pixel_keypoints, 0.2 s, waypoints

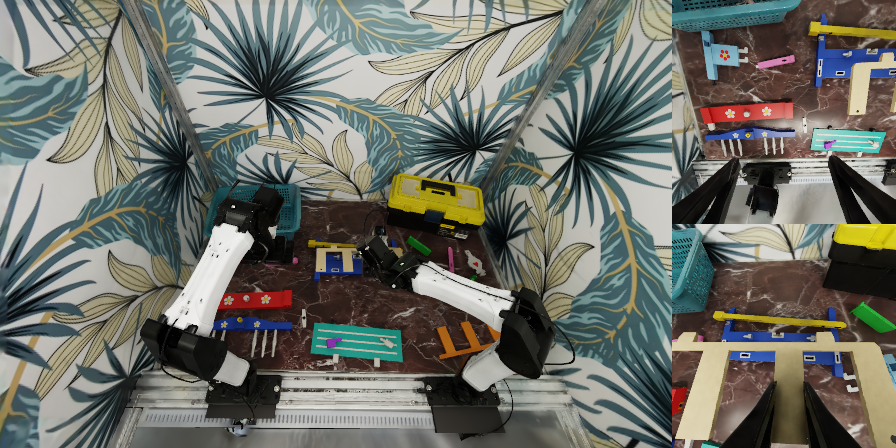R 121 117 849, -6 -4 100, 100 0 6, 29. L -178 99 730, -2 47 88, 100 2 1, 93. Camera 893, 2 -63 -78

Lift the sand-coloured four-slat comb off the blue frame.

R543540517532533516539533513 L425527500456555500414553500
